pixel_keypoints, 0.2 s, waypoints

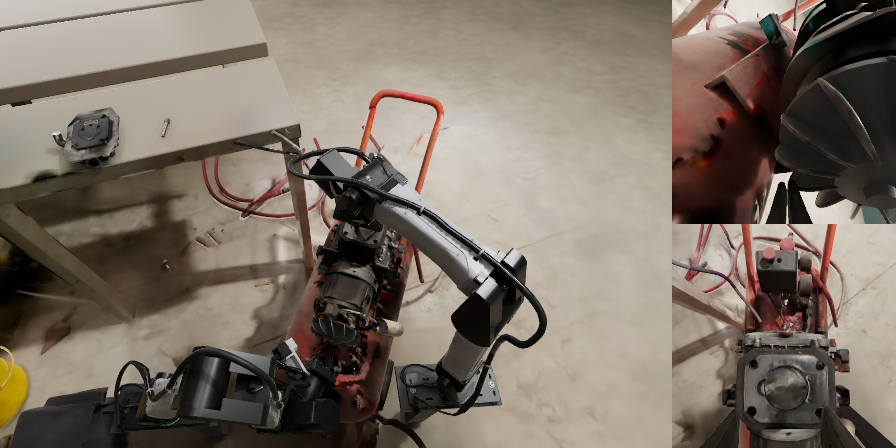R 59 -23 820, 13 5 99, 96 26 -14, 52. L -20 305 909, 36 -58 73, 51 -53 -67, 0. Camera 1363, 0 -56 -83

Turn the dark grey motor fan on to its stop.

R523477499512479498541490501 L477747500498675495493681501
